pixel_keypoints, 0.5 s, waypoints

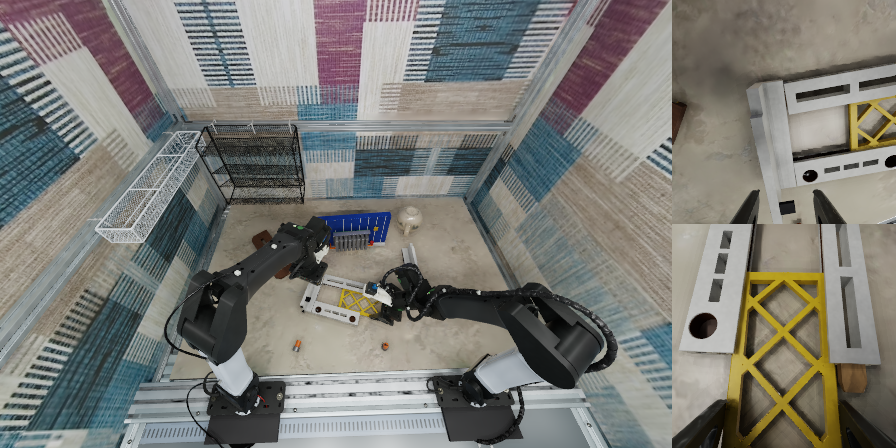R 130 271 785, -63 36 69, 24 -75 61, 77. L -74 180 756, 9 61 78, 91 28 -32, 40. Camera 799, -1 -63 -77

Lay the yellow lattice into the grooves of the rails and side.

R568614500537633516539609484 L469555519483587519463578512
